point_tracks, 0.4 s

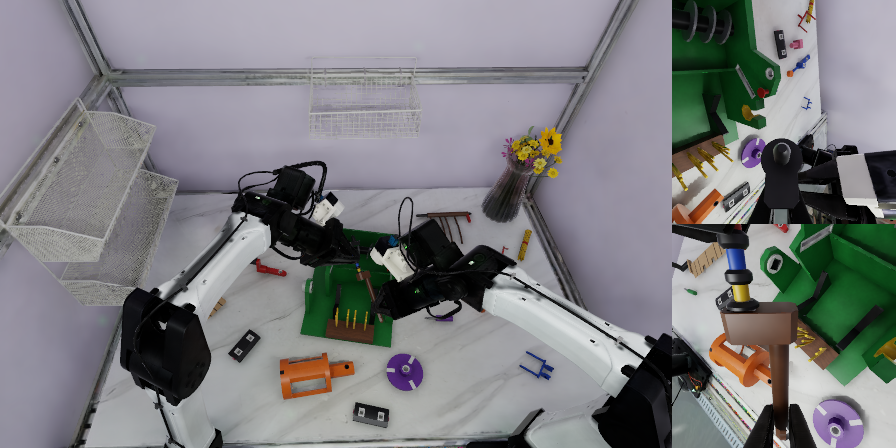R 87 161 764, -57 41 72, 75 -10 65, 9. L 32 66 780, 78 39 49, 62 -38 -69, 10. Camera 878, 0 -64 -77
0: (424.8, 287.9, 0.678)
1: (375.2, 307.6, 0.754)
2: (385.2, 304.0, 0.773)
10: (302.6, 234.6, 0.721)
11: (356.7, 254.5, 0.770)
12: (347.2, 259.2, 0.790)

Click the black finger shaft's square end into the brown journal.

0: (424.8, 286.4, 0.678)
1: (376.5, 303.9, 0.759)
2: (383.4, 301.4, 0.772)
10: (302.9, 235.2, 0.723)
11: (356.7, 255.2, 0.771)
12: (347.8, 259.7, 0.790)
